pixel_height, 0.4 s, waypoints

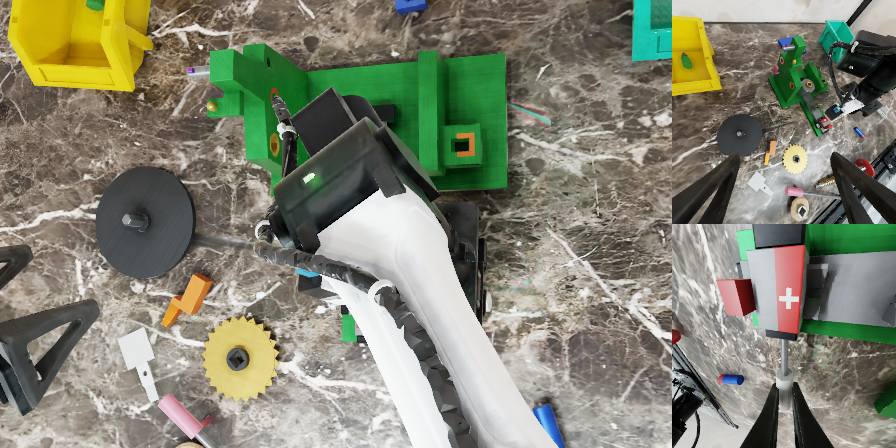R -105 648 -14, 9 95 -29, 0 29 96, 14. L -395 486 -4, 49 71 51, 85 -28 -44, 94. Camera 692, -31 95 8, 95 32 0

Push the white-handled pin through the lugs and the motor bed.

R464300036506502515486 L046287206
